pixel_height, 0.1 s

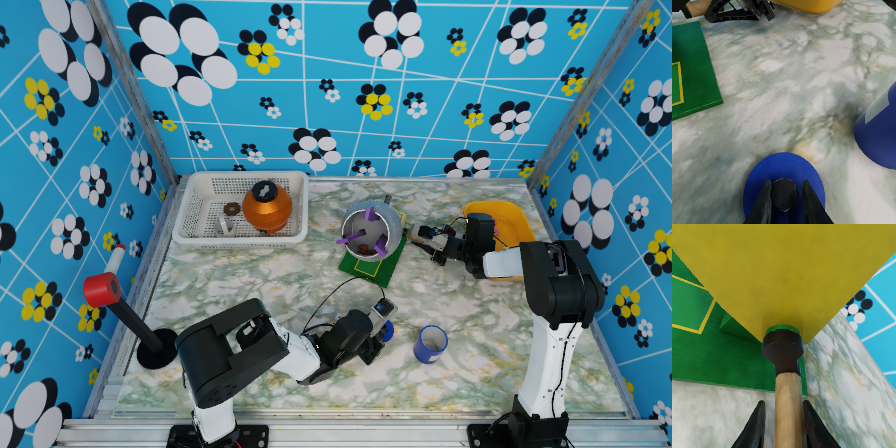R 243 835 619, -71 41 57, 36 -48 80, 28. L 123 846 363, 64 54 54, 64 -1 -76, 24. Camera 876, 2 78 62, 100 -2 0

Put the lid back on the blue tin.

R417239042500500500499 L383325045503498498476
